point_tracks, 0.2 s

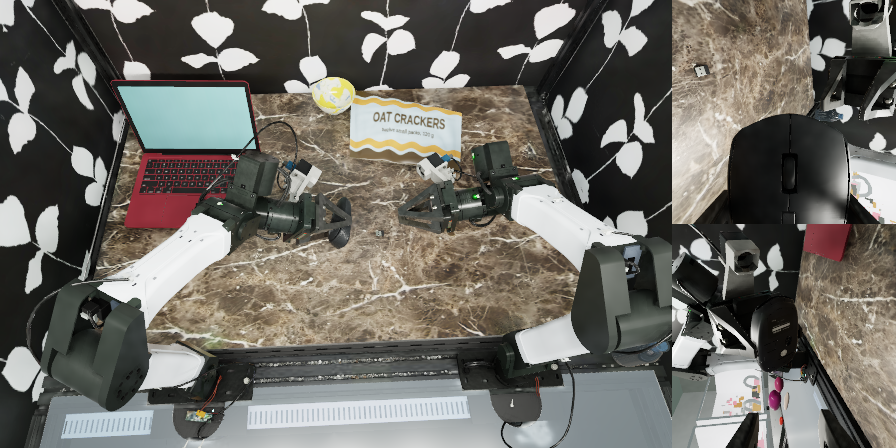R 130 -17 762, -98 17 12, 17 37 91, 37. L 2 2 762, 89 14 43, 45 -29 -84, 61. Camera 858, 0 -46 -89
0: (470.6, 203.8, 0.748)
1: (405.2, 208.7, 0.736)
2: (405.7, 220.6, 0.788)
10: (275.9, 215.5, 0.710)
11: (347.2, 218.5, 0.728)
12: (327.5, 231.0, 0.796)

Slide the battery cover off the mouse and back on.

0: (471.2, 204.9, 0.763)
1: (408.2, 217.2, 0.752)
2: (408.0, 221.7, 0.806)
10: (275.7, 225.4, 0.710)
11: (339.4, 239.5, 0.760)
12: (315.3, 246.0, 0.809)
